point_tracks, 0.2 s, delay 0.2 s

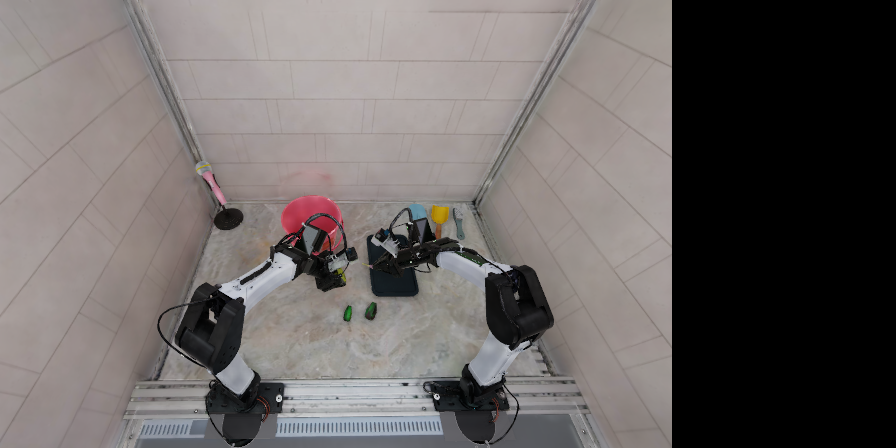R 133 138 903, -77 31 56, -39 47 -79, 9. L 11 162 868, 59 35 73, -24 -78 57, 60. Camera 892, 0 -65 -76
0: (410.4, 257.3, 0.836)
1: (377.9, 263.6, 0.915)
2: (375.5, 268.8, 0.892)
10: (314.9, 266.4, 0.781)
11: (336.5, 264.4, 0.891)
12: (342.9, 287.1, 0.845)

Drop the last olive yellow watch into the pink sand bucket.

0: (402.8, 245.5, 0.831)
1: (370.9, 265.8, 0.873)
2: (371.8, 269.5, 0.855)
10: (315.4, 261.8, 0.771)
11: (338.0, 258.6, 0.878)
12: (344.3, 278.4, 0.842)
